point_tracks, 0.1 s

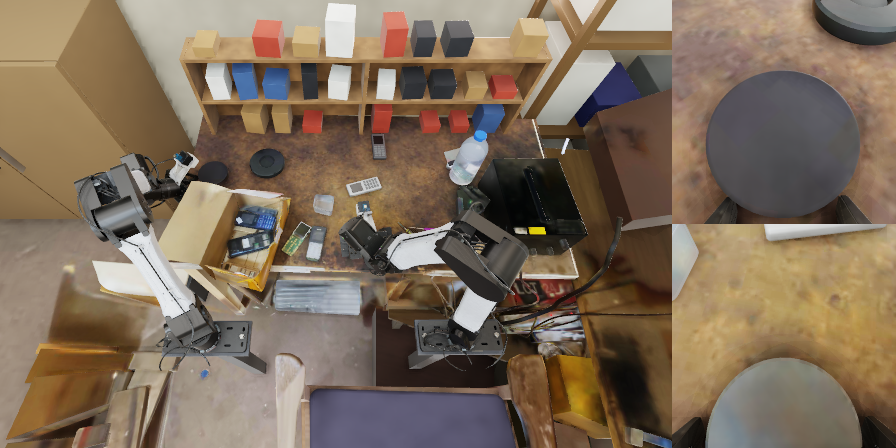R 77 35 1005, -9 -22 97, 99 -13 6, 95. L -418 -124 1089, 55 -22 81, 72 61 -33, 60. Camera 918, 0 -47 -88
0: (370.8, 248.6, 0.889)
1: (343.1, 238.9, 1.002)
2: (382.7, 233.7, 1.009)
10: (164.2, 189.2, 0.992)
11: (208.6, 191.4, 1.076)
12: (193.1, 176.6, 1.102)

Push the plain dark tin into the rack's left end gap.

0: (370.6, 248.5, 0.889)
1: (343.0, 238.9, 1.002)
2: (382.6, 233.6, 1.009)
10: (171.5, 184.1, 1.009)
11: (213.8, 186.2, 1.097)
12: (197.3, 172.9, 1.122)
